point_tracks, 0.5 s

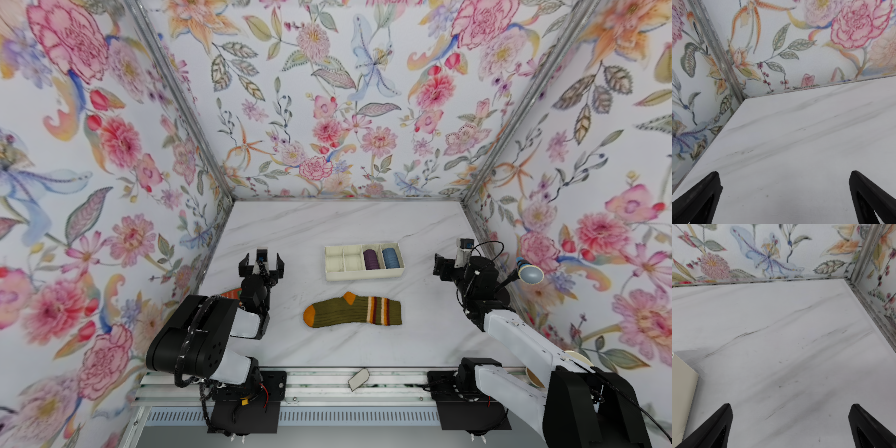R 385 114 772, 9 -42 90, 100 7 -6, 83. L -253 114 790, -17 -67 72, 96 5 27, 92. Camera 797, 0 -64 -77
0: (464.8, 280.4, 0.664)
1: (434.2, 256.4, 0.775)
2: (465.4, 259.0, 0.769)
10: (260.6, 286.9, 0.704)
11: (279.7, 257.0, 0.806)
12: (245.7, 256.5, 0.775)

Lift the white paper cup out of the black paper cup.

0: (514.8, 274.6, 0.521)
1: (473.9, 253.4, 0.643)
2: (506.0, 262.5, 0.632)
